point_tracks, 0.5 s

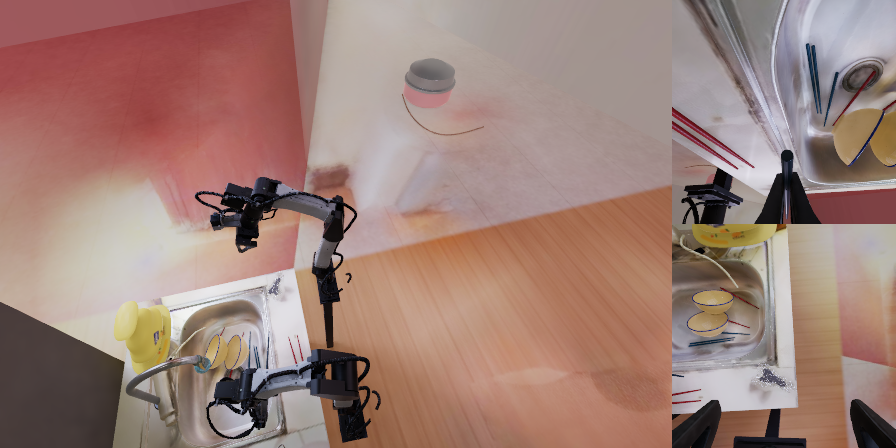R -322 49 1060, -46 61 64, -19 -77 60, 93. L -227 504 1012, -4 27 96, -100 4 -5, 5. Camera 1334, 0 -61 -79
0: (251.4, 216.3, 0.983)
1: (241.5, 252.3, 1.026)
2: (241.2, 225.5, 1.094)
10: (258.6, 387.8, 0.896)
11: (261.9, 379.5, 1.011)
12: (269.9, 379.0, 1.012)

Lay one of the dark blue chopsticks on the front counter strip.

0: (251.4, 216.3, 0.983)
1: (241.5, 252.4, 1.026)
2: (241.2, 225.5, 1.094)
10: (283.3, 383.9, 0.941)
11: (283.8, 380.3, 1.052)
12: (289.7, 378.6, 1.055)
